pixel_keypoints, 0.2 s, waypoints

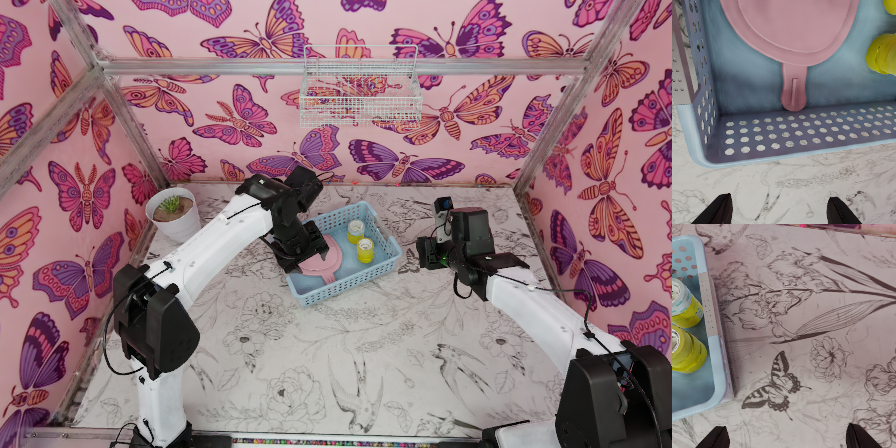R 227 48 805, -12 -12 99, 99 -13 10, 65. L -57 85 763, 26 54 80, 87 -49 6, 55. Camera 815, -1 -62 -79

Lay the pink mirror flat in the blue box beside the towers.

R620547500578534500614527501 L455517505490546504459573503
